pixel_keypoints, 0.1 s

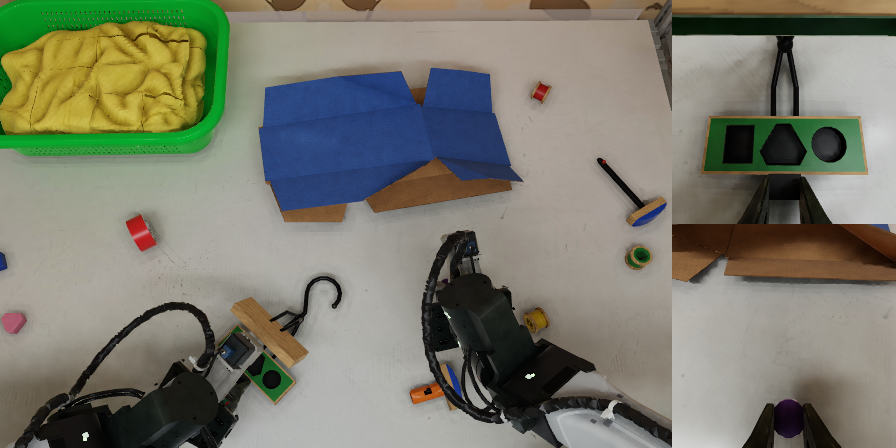R 152 86 821, -14 -36 92, 98 -20 7, 21. L -130 206 800, 46 -14 88, 73 63 -28, 21. Camera 834, -1 -40 -92

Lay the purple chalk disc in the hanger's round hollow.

R645667500605598501620593499 L360798486414720496400710487
